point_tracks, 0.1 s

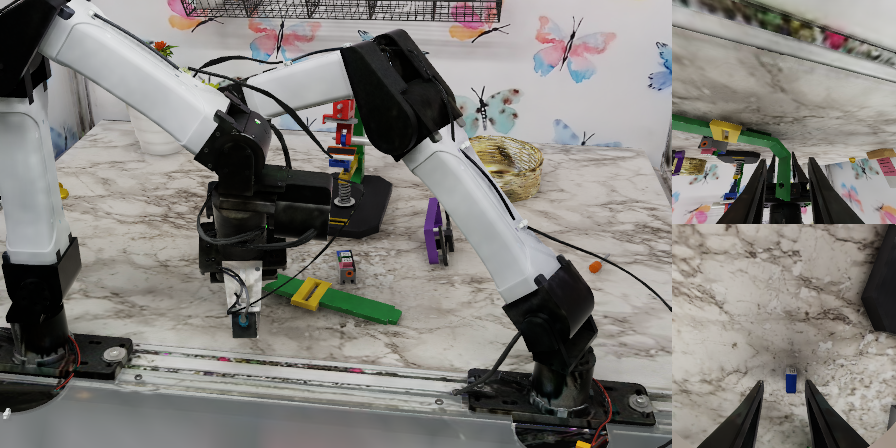R -132 23 1182, -3 71 70, 100 -1 5, 42. L -115 71 1014, -6 52 85, -99 4 -9, 38. Camera 617, 0 -88 -48
0: (242.2, 178.5, 1.097)
1: (225.7, 239.6, 1.180)
2: (267.7, 239.1, 1.183)
10: (241.4, 231.3, 0.912)
11: (222.7, 280.9, 1.011)
12: (268.4, 278.7, 1.017)

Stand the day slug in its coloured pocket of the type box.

0: (246.2, 184.0, 1.103)
1: (231.0, 245.7, 1.185)
2: (273.0, 244.6, 1.187)
10: (241.5, 231.2, 0.912)
11: (222.7, 280.8, 1.011)
12: (268.6, 278.6, 1.017)
